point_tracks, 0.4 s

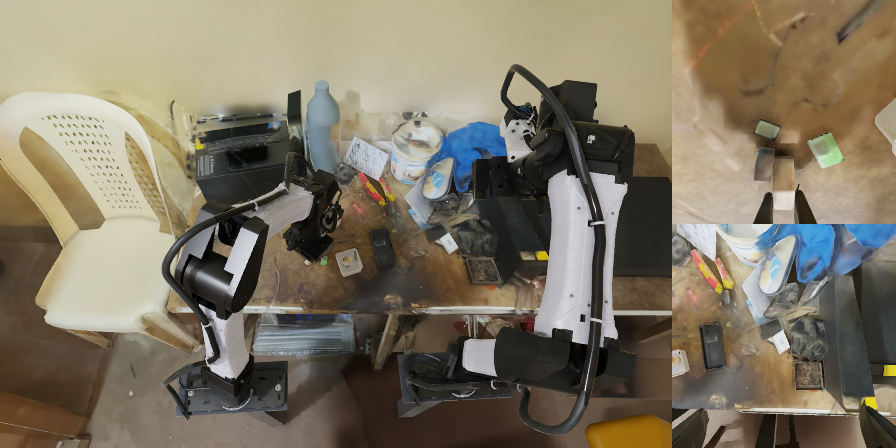R 291 -68 671, 0 6 100, 100 -3 0, 92. L -64 78 911, -1 55 84, 79 51 -33, 11. Camera 845, 0 -53 -85
0: (534.9, 172.5, 0.551)
1: (468.1, 186.7, 0.671)
2: (530.9, 185.0, 0.671)
10: (306.7, 229.9, 0.811)
11: (314.6, 259.9, 0.906)
12: (304.7, 252.9, 0.916)

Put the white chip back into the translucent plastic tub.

0: (534.9, 172.5, 0.551)
1: (468.1, 186.6, 0.671)
2: (530.9, 185.0, 0.671)
10: (310.1, 212.5, 0.759)
11: (317.3, 246.0, 0.854)
12: (308.9, 239.0, 0.865)
